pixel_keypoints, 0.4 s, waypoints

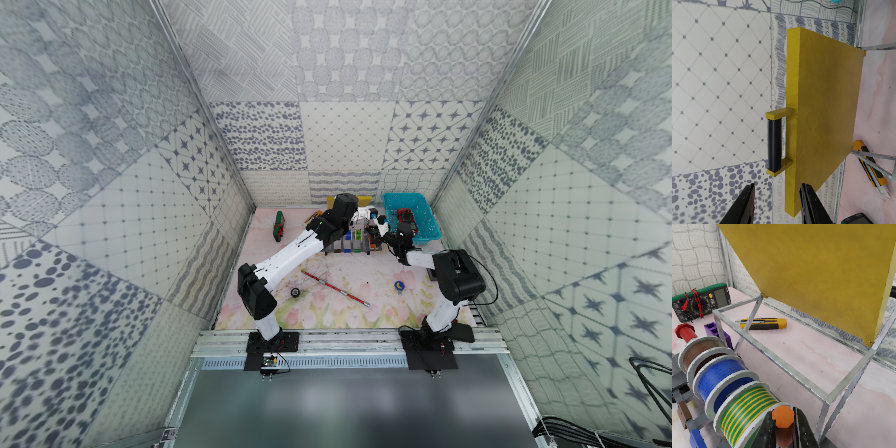R 161 23 919, -71 -39 58, 68 -58 45, 11. L 48 -84 749, 19 -50 84, 1 86 51, 31. Camera 887, 0 -63 -77

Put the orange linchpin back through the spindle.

R553525513531511517532508510 L507490500512475496512462504
